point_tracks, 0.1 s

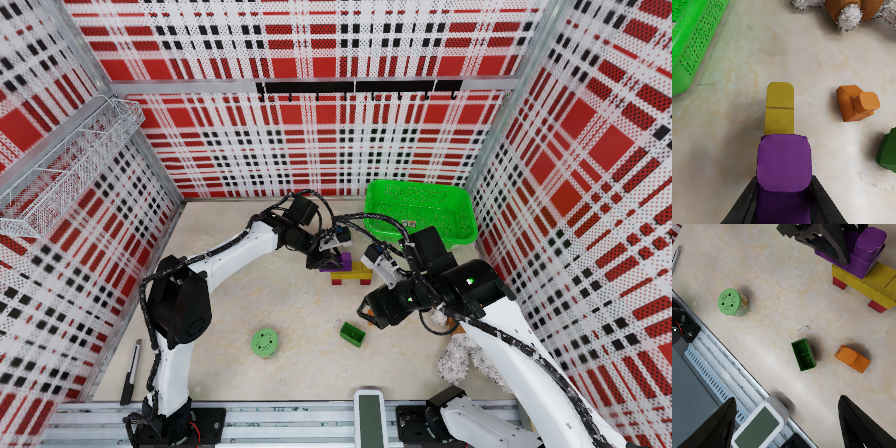R 81 169 587, -53 37 76, 73 -27 63, 72. L 6 105 789, 72 46 52, 0 75 -66, 31. Camera 805, -1 -64 -77
0: (416.0, 293.2, 0.495)
1: (359.3, 313.3, 0.558)
2: (387.0, 293.9, 0.616)
10: (305.6, 242.9, 0.727)
11: (338.3, 268.0, 0.772)
12: (338.1, 253.3, 0.806)

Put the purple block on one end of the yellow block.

0: (416.1, 293.2, 0.495)
1: (359.4, 313.3, 0.558)
2: (387.2, 293.9, 0.616)
10: (306.2, 244.8, 0.737)
11: (338.3, 264.8, 0.793)
12: (338.3, 259.0, 0.806)
